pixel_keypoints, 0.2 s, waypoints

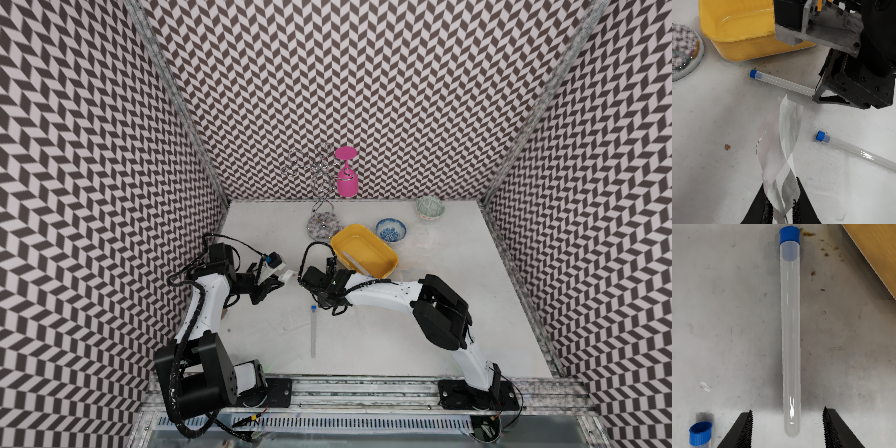R -8 235 903, -3 25 97, 99 -9 5, 45. L -168 175 817, 69 14 71, 45 68 -57, 12. Camera 894, -1 -63 -78

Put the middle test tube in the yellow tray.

R498612526488613523509610522 L407588500445592504443583496
